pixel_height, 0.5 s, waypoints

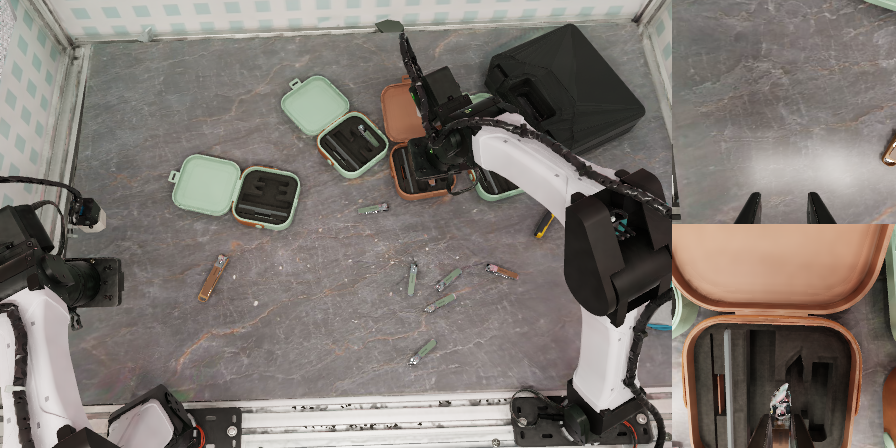R 147 838 444, -8 96 28, 98 2 19, 12. L -354 778 224, -1 94 33, 100 0 2, 28. Camera 880, -2 93 37, 100 2 0

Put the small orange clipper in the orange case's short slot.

R431159044503503499488 L109279102500500500499
